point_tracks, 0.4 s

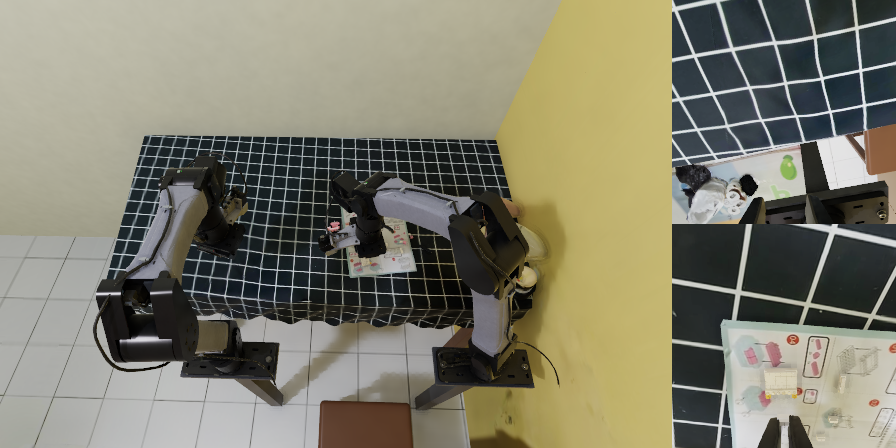R 74 68 926, 1 52 85, -19 -84 51, 6. L -244 64 834, 1 53 85, 96 24 -16, 26. Camera 879, -1 -52 -85
0: (368.8, 226.4, 0.824)
1: (366.9, 256.0, 0.919)
2: (364.4, 246.7, 0.933)
10: (211.2, 224.2, 0.732)
11: (236.3, 255.3, 0.830)
12: (217.7, 250.3, 0.838)

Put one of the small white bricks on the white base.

0: (368.1, 227.5, 0.831)
1: (366.5, 256.7, 0.927)
2: (364.3, 248.2, 0.939)
10: (211.2, 224.2, 0.733)
11: (236.5, 255.4, 0.830)
12: (217.6, 250.2, 0.838)
